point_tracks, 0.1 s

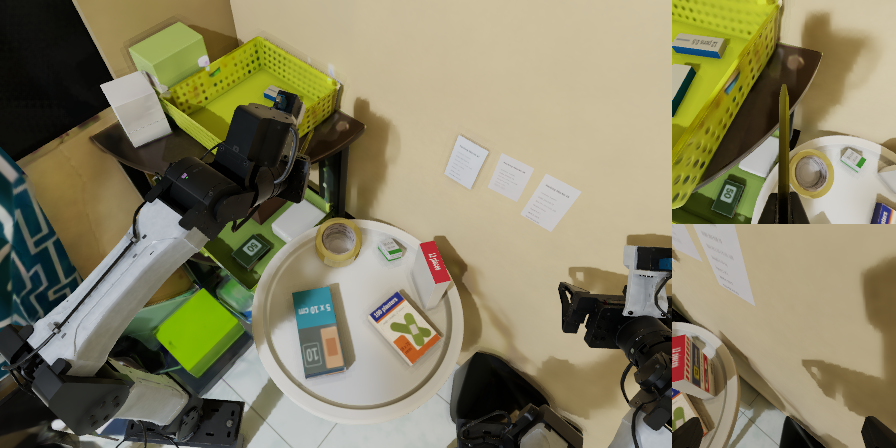R 388 100 614, 3 -41 91, 100 5 -1, 95. L -69 -100 681, 26 -30 92, 94 31 -17, 8. Camera 960, 1 -53 -84
0: (651.2, 346.3, 0.504)
1: (558.7, 289.4, 0.614)
2: (636.1, 293.4, 0.613)
10: (263.1, 177.8, 0.571)
11: (301.9, 165.9, 0.679)
12: (286.3, 161.1, 0.683)

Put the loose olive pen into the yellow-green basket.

0: (651.2, 346.3, 0.504)
1: (558.6, 289.4, 0.614)
2: (636.1, 293.4, 0.613)
10: (239.7, 133.5, 0.558)
11: (292.0, 128.0, 0.658)
12: (281.3, 123.1, 0.664)
